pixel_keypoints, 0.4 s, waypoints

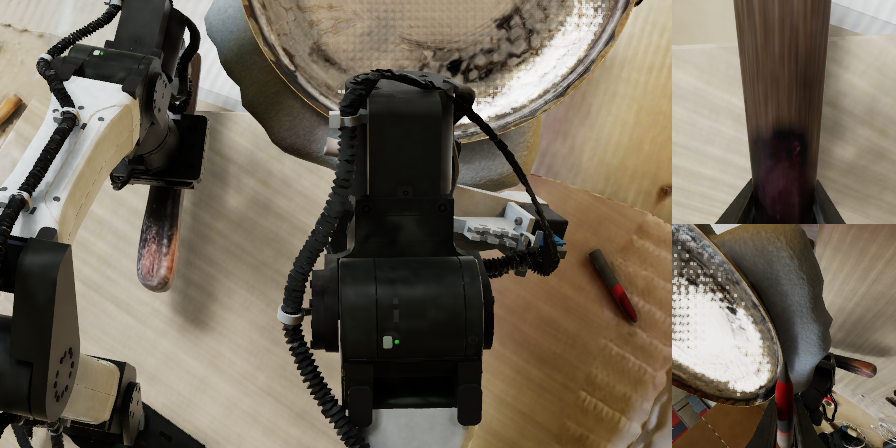R 36 -43 718, 1 -36 93, -22 91 35, 12. L -172 -56 1049, 4 23 97, 99 8 -6, 34. Camera 1058, 0 -25 -97

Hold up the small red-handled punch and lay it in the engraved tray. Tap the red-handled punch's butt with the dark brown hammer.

R534382529562291523555330519 L317376522346428521327425518
